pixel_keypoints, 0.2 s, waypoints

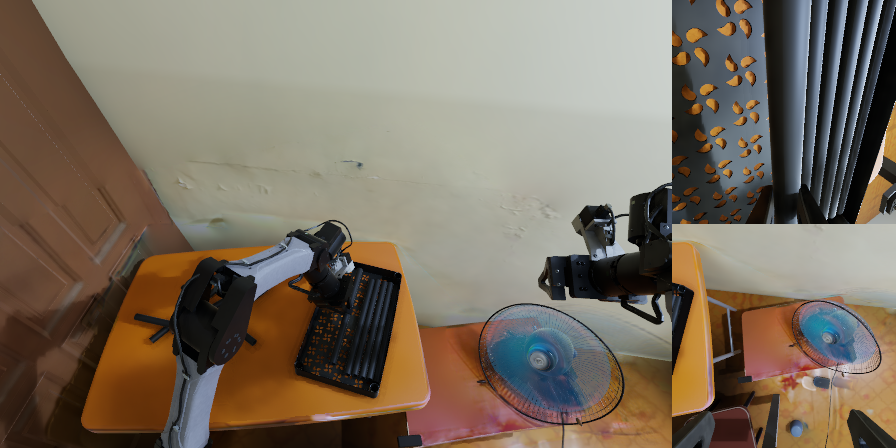R 408 101 607, 3 24 97, 100 4 -5, 92. L 23 209 857, 45 69 56, 85 -13 -52, 16. Camera 819, 0 -69 -73

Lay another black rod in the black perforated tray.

R786577500 L492593524519636523512636513
